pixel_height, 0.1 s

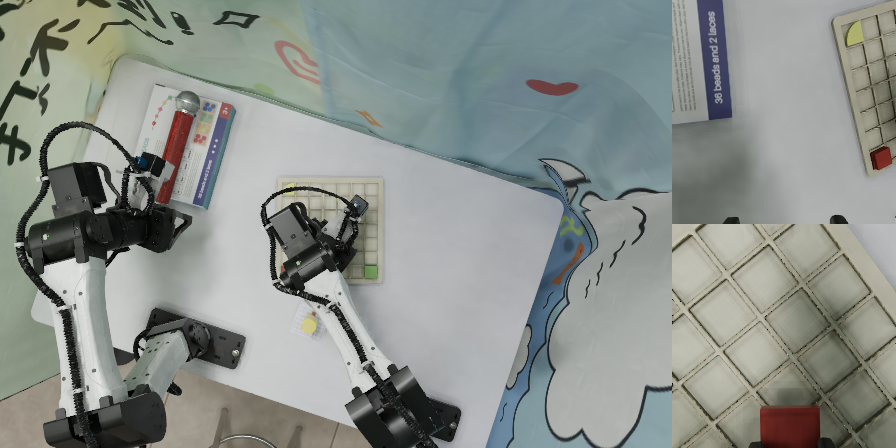R 4 988 14, 26 93 27, 79 -5 -61, 24. L -275 862 45, 41 89 19, 89 -34 -29, 39. Camera 1034, 0 100 4, 100 0 0

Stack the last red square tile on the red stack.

R316248070511481509495 L177217172500500500501
